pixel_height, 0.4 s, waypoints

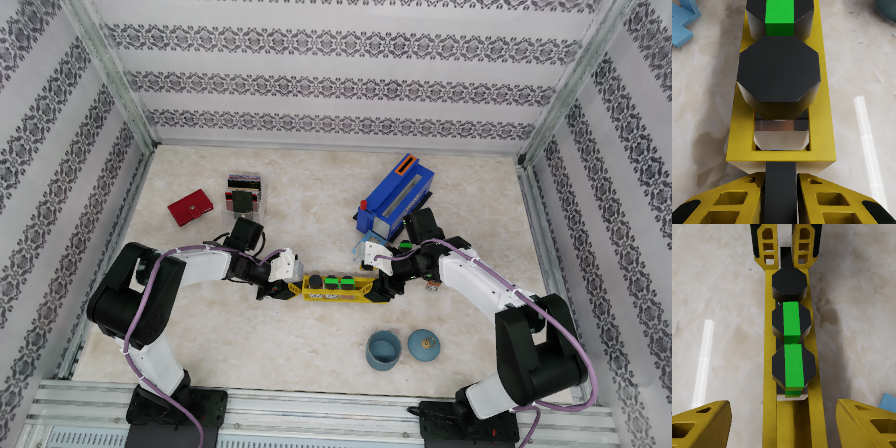R 70 837 382, -74 67 5, 7 0 100, 50. L -85 912 396, 78 62 -6, -5 -3 -100, 12. Camera 954, 1 85 53, 100 -1 0

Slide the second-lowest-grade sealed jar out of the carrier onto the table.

R362277125502497504501 L296290027503499505488
